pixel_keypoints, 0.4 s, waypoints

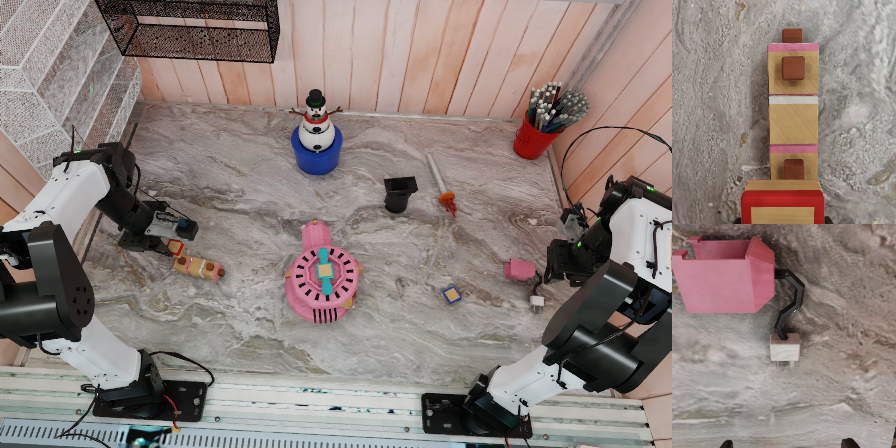R 435 108 800, -3 55 83, 99 14 -6, 47. L -338 44 846, 29 53 80, -22 85 -48, 31. Camera 853, 2 -50 -86

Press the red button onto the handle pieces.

R757537500704579500742587500 L295487498333549500340524493
